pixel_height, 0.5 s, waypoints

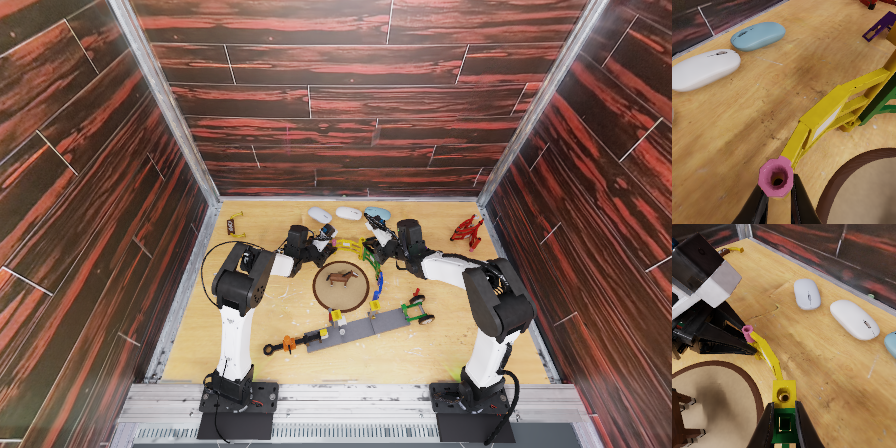R 108 792 546, -67 49 55, 65 3 76, 17. L -13 866 574, 70 50 51, 59 0 -81, 14. Camera 911, 0 78 62, 100 0 0

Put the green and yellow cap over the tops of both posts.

R368245106500499499484 L332248045500500500486
